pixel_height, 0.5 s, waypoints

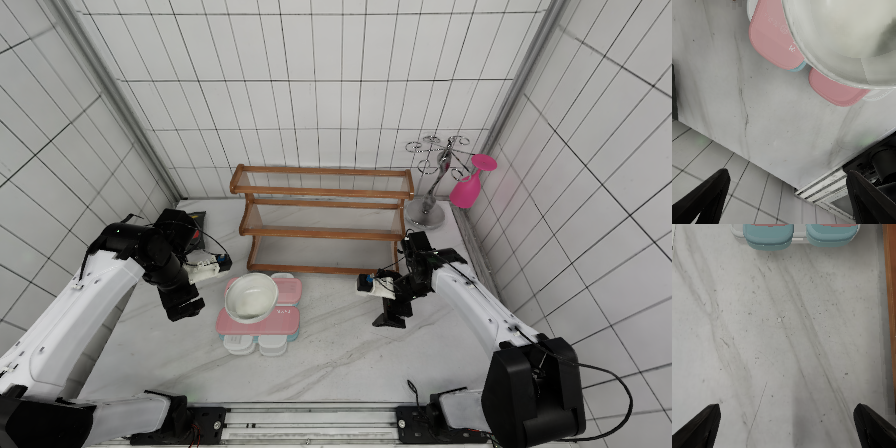R 103 670 297, -57 82 0, 1 1 100, 92. L -347 594 288, -14 98 11, 53 16 -83, 91. Camera 791, 0 76 65, 100 0 0

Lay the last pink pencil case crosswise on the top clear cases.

R376305120500500500501 L182294193502506495501
